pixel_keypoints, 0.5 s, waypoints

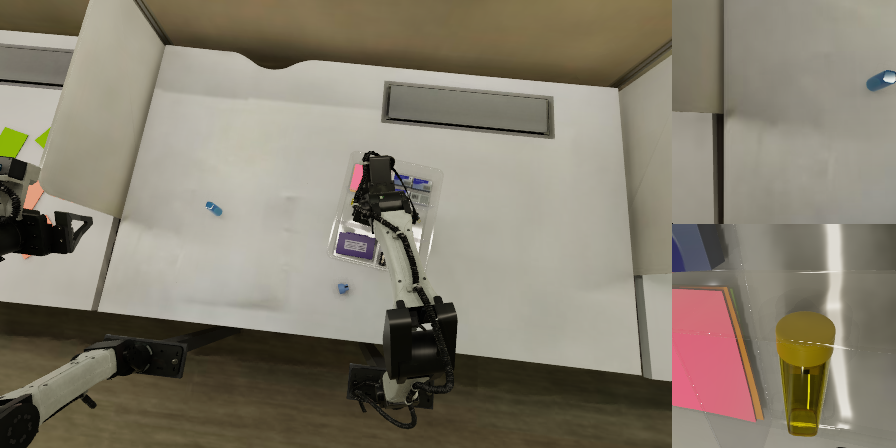R 77 -55 850, -8 -10 99, -30 95 7, 34. L -490 -9 587, 7 -26 96, 99 12 -4, 94. Camera 883, 0 -21 -98

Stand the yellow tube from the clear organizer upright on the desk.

R537470558532460553527485548
